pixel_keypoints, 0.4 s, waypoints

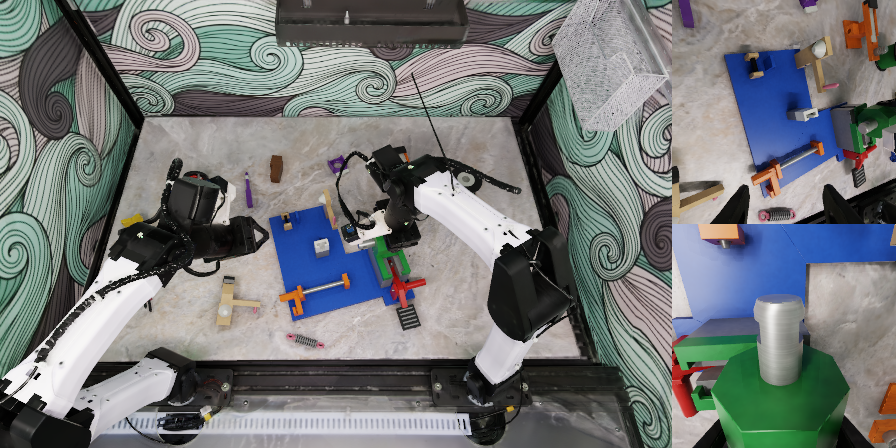R 120 29 865, -5 43 90, -26 -88 41, 58. L -161 28 767, 44 0 90, 87 -23 -43, 51. Camera 890, 1 -48 -88

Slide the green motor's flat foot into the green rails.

R569498488563551494557529478 L373525500433514498403527502
